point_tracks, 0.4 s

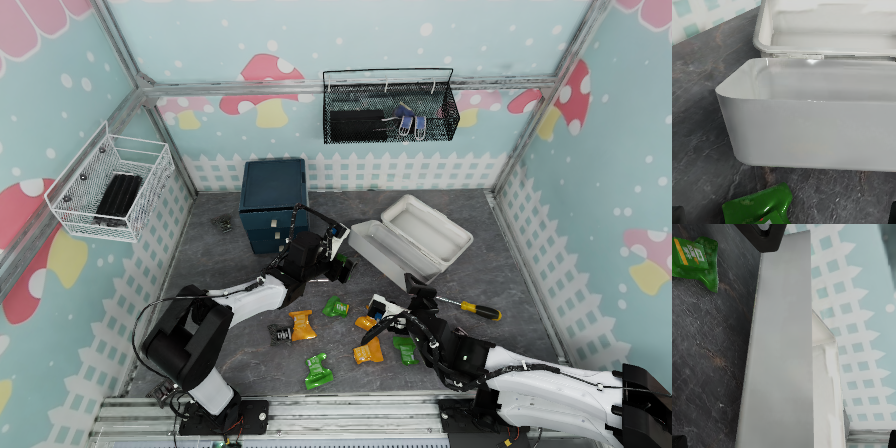R 161 169 790, -22 -50 84, 35 -84 -42, 89. L 20 77 891, 62 -22 75, 72 54 -44, 92. Camera 883, 0 -63 -78
0: (422.6, 330.7, 0.690)
1: (391.8, 308.7, 0.813)
2: (410.8, 275.6, 0.768)
10: (314.2, 265.6, 0.801)
11: (358.4, 263.7, 0.867)
12: (329.0, 240.5, 0.916)

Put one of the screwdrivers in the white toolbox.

0: (443.6, 317.2, 0.672)
1: (409.2, 313.1, 0.794)
2: (426.4, 273.0, 0.780)
10: (314.2, 265.7, 0.801)
11: (358.4, 263.8, 0.867)
12: (328.9, 240.6, 0.916)
